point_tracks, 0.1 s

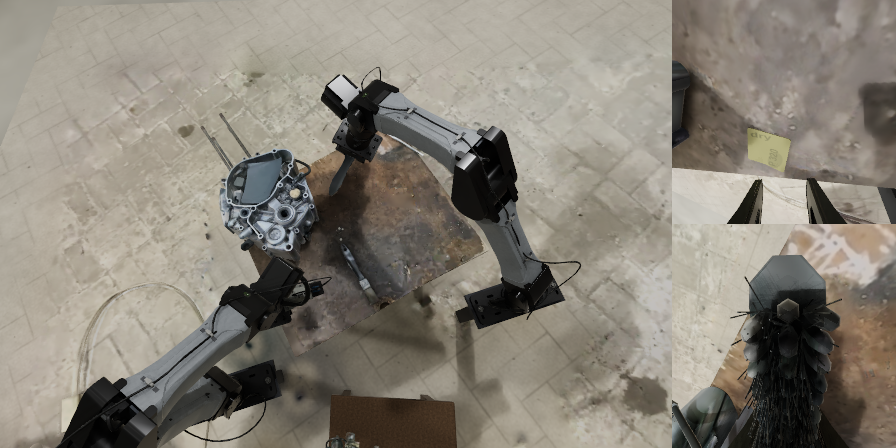R 40 -176 891, -11 20 97, 89 46 0, 28. L -141 176 836, -3 10 99, 29 95 -9, 33. Camera 865, -7 -33 -94
0: (360.3, 132.9, 0.774)
1: (343.6, 149.7, 0.891)
2: (360.4, 158.6, 0.891)
10: (268.0, 304.9, 0.716)
11: (279.3, 309.3, 0.833)
12: (273.1, 287.6, 0.838)

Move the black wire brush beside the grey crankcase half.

0: (356.8, 131.2, 0.803)
1: (344.1, 147.6, 0.921)
2: (357.5, 157.3, 0.918)
10: (262.8, 297.7, 0.673)
11: (277.9, 301.8, 0.791)
12: (269.5, 277.2, 0.794)
